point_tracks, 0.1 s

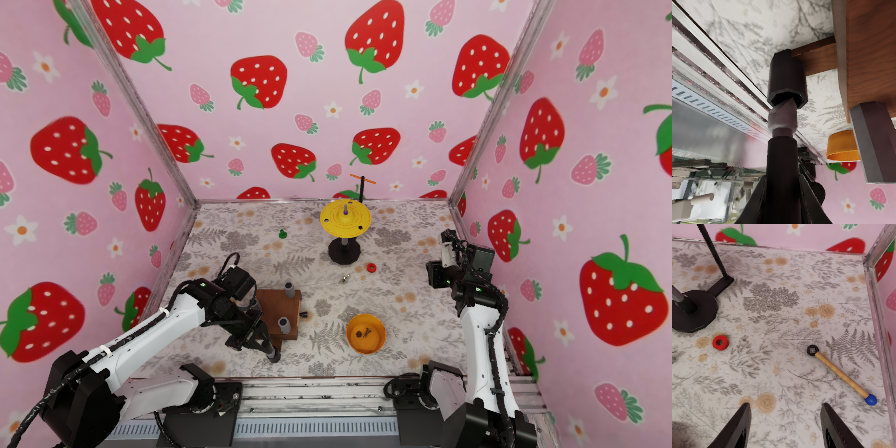R 292 118 798, -7 -15 99, 99 -9 5, 52. L -188 322 739, 53 71 46, 41 -69 60, 22. Camera 898, -1 -64 -77
0: (458.5, 279.7, 0.680)
1: (425.3, 266.3, 0.796)
2: (449.6, 263.9, 0.800)
10: (234.0, 320.2, 0.683)
11: (269.7, 337.8, 0.751)
12: (260.9, 352.7, 0.727)

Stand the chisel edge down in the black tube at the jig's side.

0: (458.5, 279.6, 0.680)
1: (425.3, 266.3, 0.796)
2: (449.7, 263.9, 0.800)
10: (233.6, 319.3, 0.684)
11: (268.6, 338.0, 0.750)
12: (262.2, 349.2, 0.731)
